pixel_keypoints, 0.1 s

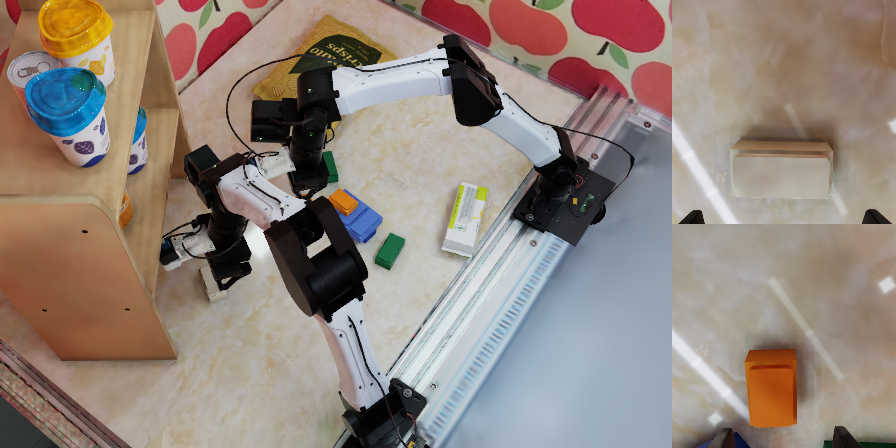R -67 -71 1349, -14 55 83, -29 -82 49, 51. L -210 73 1264, -27 62 73, -42 -76 49, 82. Camera 1170, 1 -53 -85

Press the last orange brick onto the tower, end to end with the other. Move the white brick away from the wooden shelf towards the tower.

R472386500472468500462427499 L392498499371527500391599497
